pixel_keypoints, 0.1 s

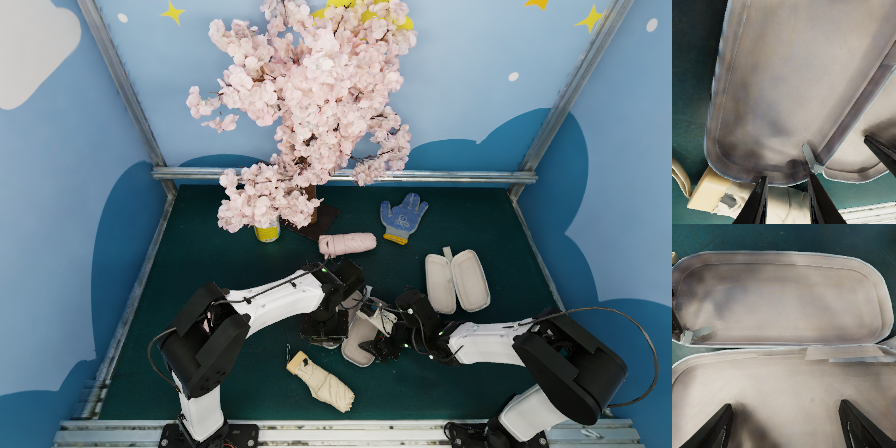R 85 271 908, -65 18 73, 46 -67 58, 79. L -18 276 858, 7 69 72, 100 -1 -8, 28. Camera 891, 3 -63 -78

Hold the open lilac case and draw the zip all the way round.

R576675506530702505547649510 L490640494497677502475667503
